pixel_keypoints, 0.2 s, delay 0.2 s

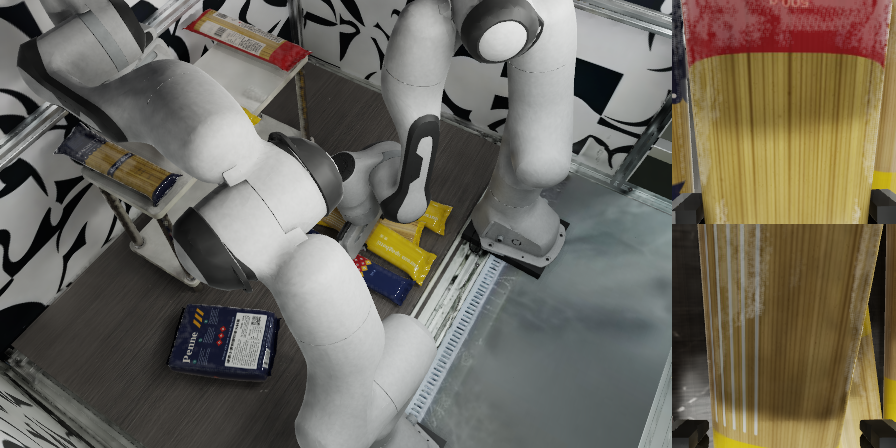R 87 15 1330, 29 44 85, 51 -82 26, 77. L -358 -214 1044, 19 54 82, 51 -77 38, 75. Camera 1177, -2 -53 -84

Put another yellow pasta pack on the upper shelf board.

R525480506527538506546493505 L284278531331325526301372530
